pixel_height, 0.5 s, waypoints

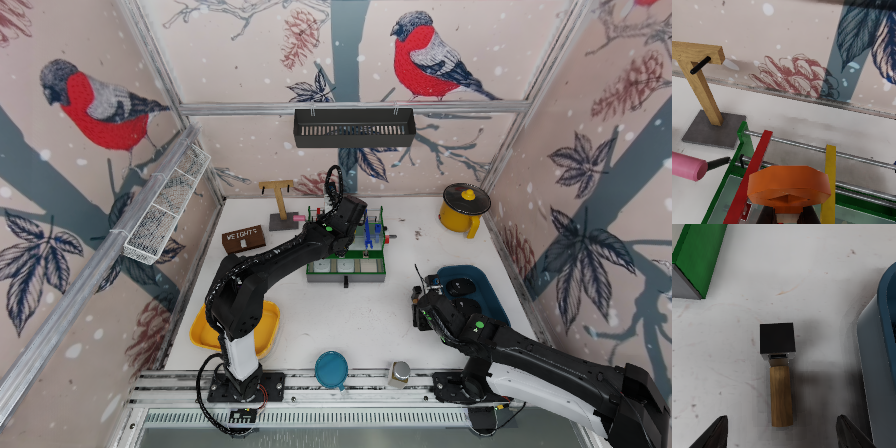R 259 781 348, -6 72 69, 100 0 9, 65. L -24 619 590, -20 42 88, 97 -2 23, 13. Camera 848, -1 75 66, 100 1 0

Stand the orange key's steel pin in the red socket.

R425306067500500500501 L329212227499499501487
